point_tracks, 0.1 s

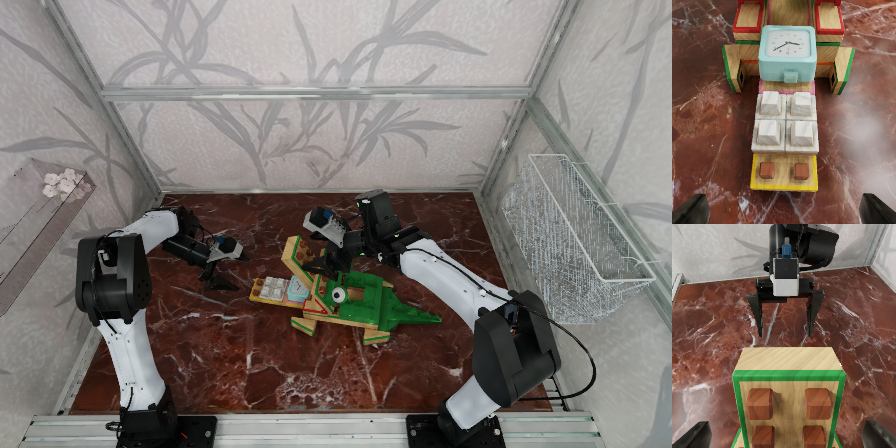R -55 61 768, -88 17 44, 17 -76 63, 83. L -250 129 902, 80 47 37, -14 75 -65, 86. Camera 876, -1 -64 -77
0: (360.7, 243.4, 0.715)
1: (306.3, 270.8, 0.735)
2: (316.1, 233.4, 0.800)
10: (196.6, 253.1, 0.858)
11: (233.5, 290.9, 0.868)
12: (246.6, 256.8, 0.936)

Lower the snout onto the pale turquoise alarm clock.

0: (360.9, 242.8, 0.713)
1: (306.3, 270.1, 0.733)
2: (316.1, 232.6, 0.798)
10: (196.4, 258.0, 0.876)
11: (232.3, 295.3, 0.886)
12: (245.8, 261.1, 0.953)
